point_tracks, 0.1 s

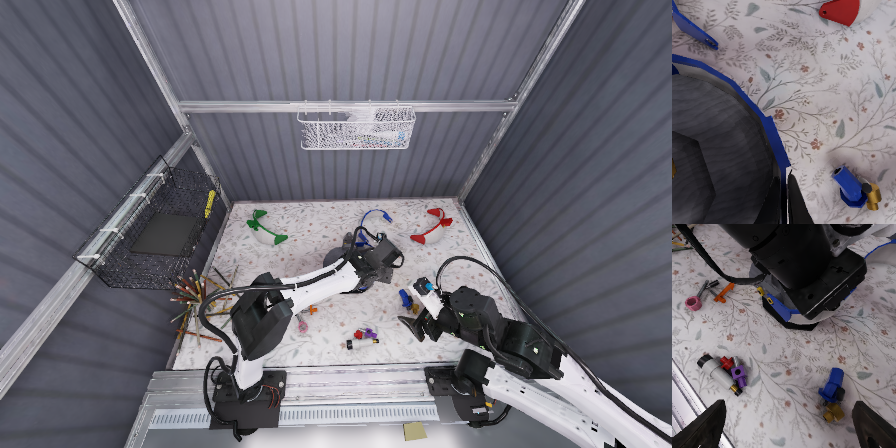R 207 224 608, -54 -1 84, 70 -55 45, 90. L 150 152 756, 37 14 92, 91 13 -39, 4. Camera 792, -1 -64 -77
0: (455.3, 323.1, 0.507)
1: (400.1, 321.3, 0.583)
2: (422.4, 292.4, 0.632)
10: (372.5, 270.6, 0.646)
11: (383.8, 269.6, 0.752)
12: (376.8, 268.2, 0.761)

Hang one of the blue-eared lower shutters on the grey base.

0: (455.3, 323.1, 0.507)
1: (400.2, 321.3, 0.583)
2: (422.4, 292.4, 0.632)
10: (377.7, 271.7, 0.649)
11: (383.2, 271.1, 0.760)
12: (377.5, 269.5, 0.766)
